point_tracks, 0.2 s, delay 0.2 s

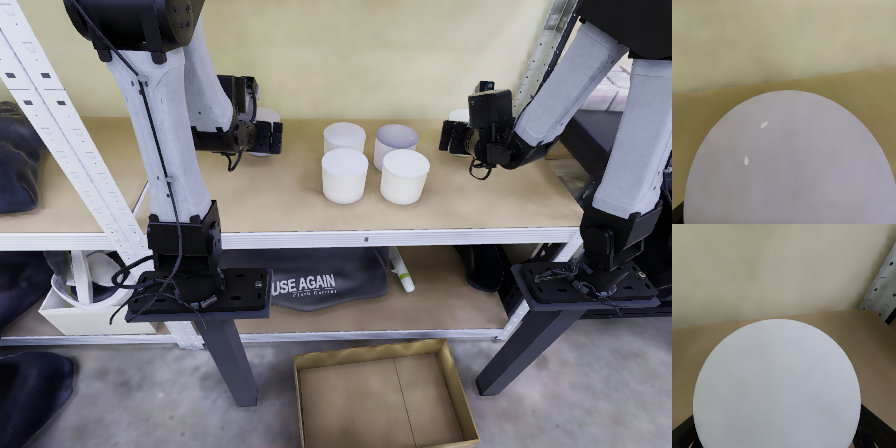R 308 -211 829, 12 -37 92, 99 10 -8, 93. L -180 -204 818, 9 -23 97, 99 11 -6, 94. Camera 970, 3 -69 -72
0: (480.7, 142.5, 0.719)
1: (443.0, 132.3, 0.834)
2: (492.3, 136.3, 0.825)
10: (240.1, 135.1, 0.702)
11: (282.5, 138.1, 0.815)
12: (234.4, 133.5, 0.822)

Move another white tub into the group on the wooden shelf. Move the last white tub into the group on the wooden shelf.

0: (478.8, 140.7, 0.732)
1: (440.4, 129.9, 0.846)
2: (489.3, 133.6, 0.839)
10: (242.8, 133.2, 0.706)
11: (284.7, 134.5, 0.818)
12: (236.4, 129.7, 0.825)
